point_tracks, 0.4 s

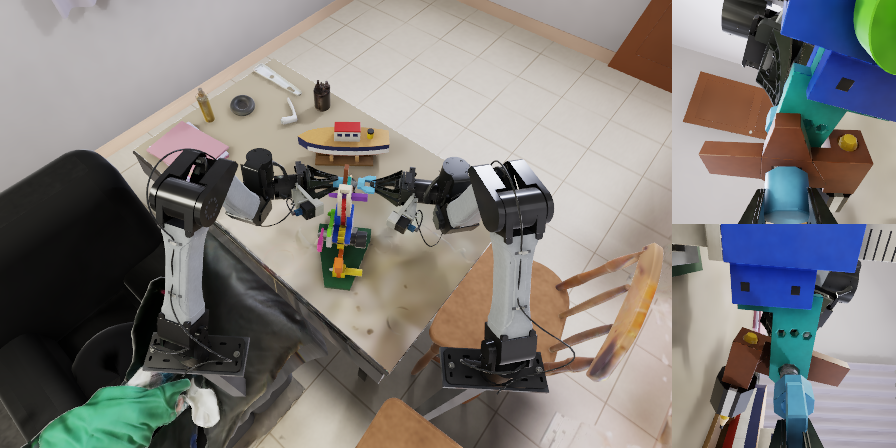R 94 -92 942, -99 -13 10, -3 -47 -88, 10. L -6 -99 950, 99 -9 14, -2 77 64, 24. Camera 857, -1 -53 -85
0: (425.3, 191.8, 0.930)
1: (374.6, 189.0, 0.955)
2: (375.3, 182.1, 0.929)
10: (283.7, 187.0, 0.933)
11: (333.3, 190.5, 0.964)
12: (333.6, 175.2, 0.935)

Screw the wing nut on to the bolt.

0: (426.6, 191.8, 0.937)
1: (376.2, 188.8, 0.955)
2: (376.8, 184.2, 0.937)
10: (284.4, 187.1, 0.932)
11: (334.2, 186.6, 0.955)
12: (334.3, 179.7, 0.942)
